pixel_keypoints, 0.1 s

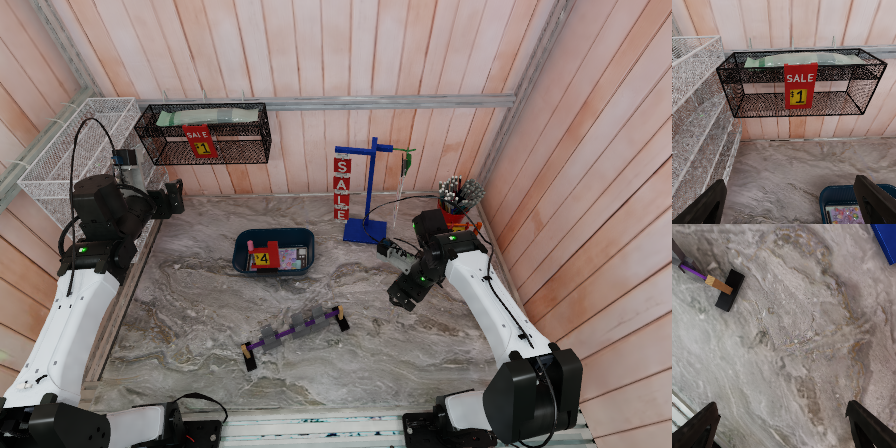R 163 150 798, -24 45 86, 63 -60 49, 90. L -387 -86 726, -3 -59 81, 100 -3 2, 90. Camera 893, 0 -64 -77

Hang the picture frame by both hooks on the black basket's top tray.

R603569489562607506598569490 L298488500350440500297442500
